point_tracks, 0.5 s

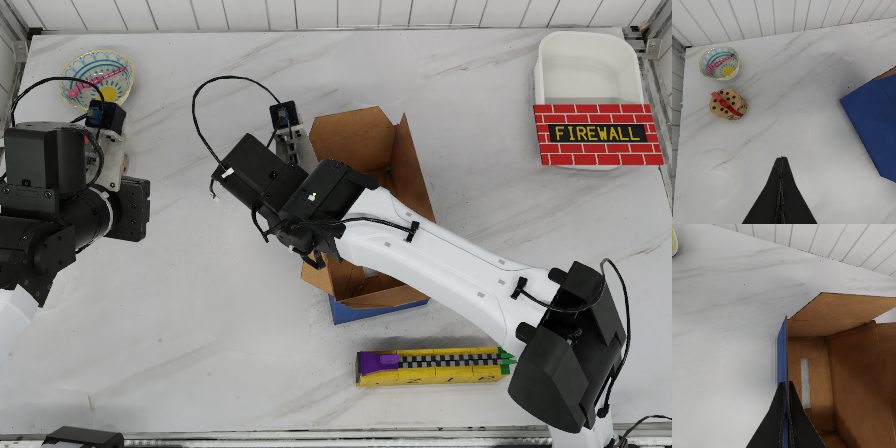R -35 -49 772, 1 -25 97, 97 -22 -6, 4. L -252 -41 726, 12 -26 96, 98 16 -8, 0. Camera 846, 0 -40 -91
0: (304.6, 207.2, 0.656)
1: (300.8, 188.7, 0.773)
2: (318.8, 184.7, 0.771)
10: (82.0, 215.1, 0.611)
11: (141.3, 192.7, 0.725)
12: (126.0, 190.2, 0.726)

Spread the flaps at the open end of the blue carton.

0: (303.5, 203.4, 0.657)
1: (290.2, 187.4, 0.772)
2: (305.1, 185.0, 0.774)
10: (82.0, 215.2, 0.611)
11: (141.4, 192.8, 0.725)
12: (126.0, 190.3, 0.726)
